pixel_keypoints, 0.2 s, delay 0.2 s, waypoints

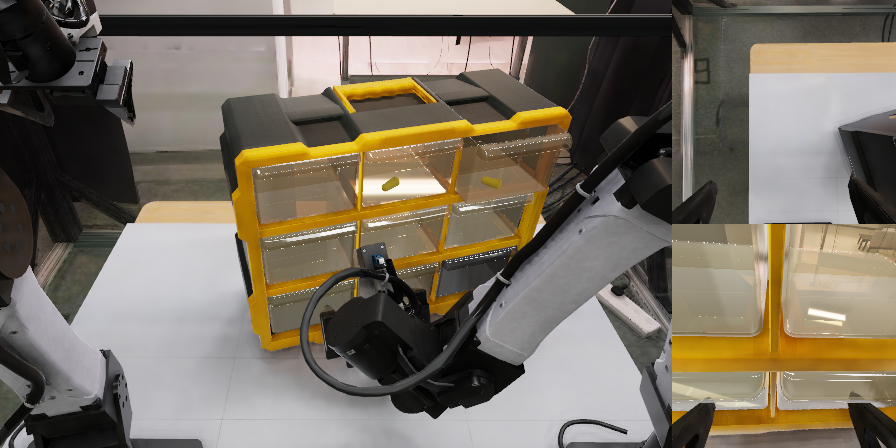R 37 109 658, -22 -29 93, 97 -20 17, 92. L -294 -129 574, 1 41 91, 100 0 -1, 92. Camera 553, 0 -79 -61

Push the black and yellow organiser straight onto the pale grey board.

R520640558470581560548574542 L194224500
